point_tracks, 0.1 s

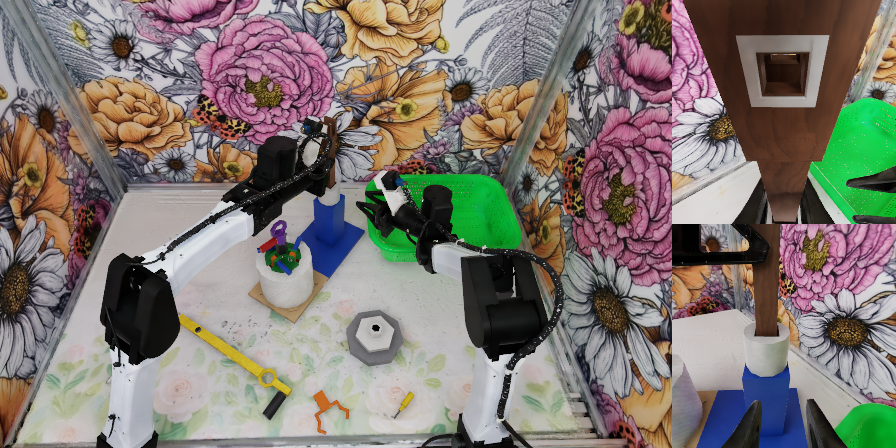R 68 -55 942, -78 -40 48, 61 -64 46, 33. L -23 -137 890, 51 -44 74, 85 41 -34, 22. Camera 876, 0 -65 -76
0: (410.8, 220.8, 0.885)
1: (358.9, 207.4, 0.930)
2: (372.2, 193.2, 0.954)
10: (293.1, 180.9, 0.802)
11: (333.7, 164.4, 0.883)
12: (317.6, 157.5, 0.898)

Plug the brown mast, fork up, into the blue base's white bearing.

0: (410.8, 220.8, 0.885)
1: (358.8, 207.4, 0.930)
2: (372.2, 193.1, 0.954)
10: (293.5, 182.8, 0.808)
11: (329.6, 164.9, 0.893)
12: (322.0, 161.6, 0.900)
